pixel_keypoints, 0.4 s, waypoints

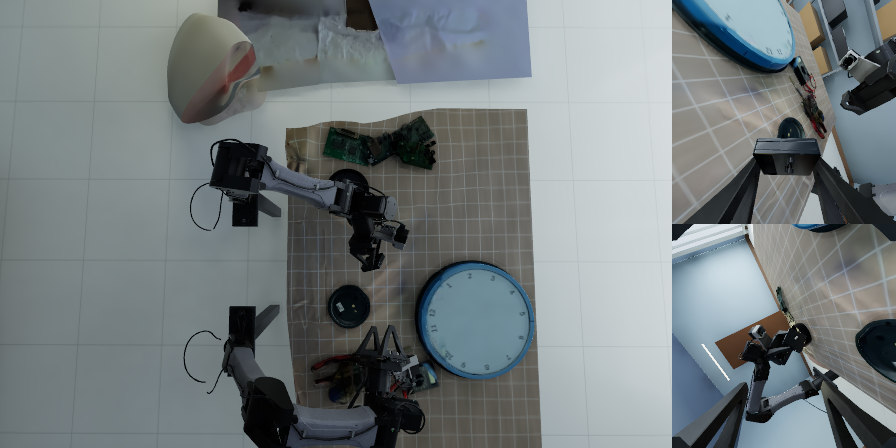R 118 271 810, 16 -90 41, -43 31 85, 80. L 101 96 890, 27 85 45, -37 53 -76, 56. Camera 1027, 0 -8 -100

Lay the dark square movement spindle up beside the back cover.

R544708512562631508540634509 L546530490542602453560594426
